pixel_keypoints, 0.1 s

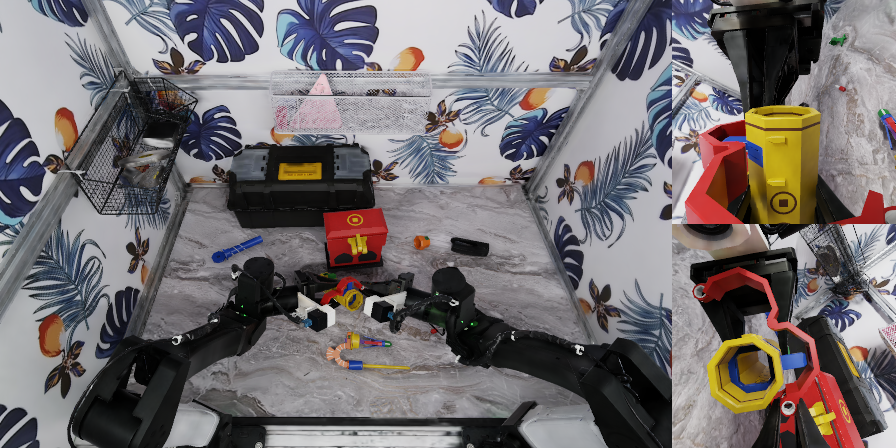R 63 134 788, -87 -22 44, 16 -97 -16, 12. L 2 148 805, 94 -7 33, -2 96 26, 41. Camera 900, 0 -63 -78

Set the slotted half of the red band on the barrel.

R585624499529602500532589502 L447614500501608493501596507
